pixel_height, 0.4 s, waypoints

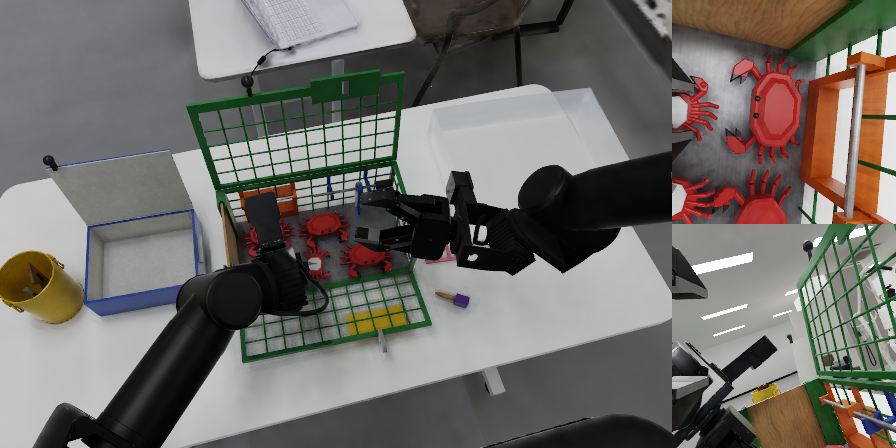R 40 640 350, -99 -5 14, -9 94 -34, 59. L -102 835 347, -13 90 42, 96 0 29, 29. Camera 863, 0 88 47, 100 0 0

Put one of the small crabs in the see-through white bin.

R363218223501500500501 L277263063500500500493
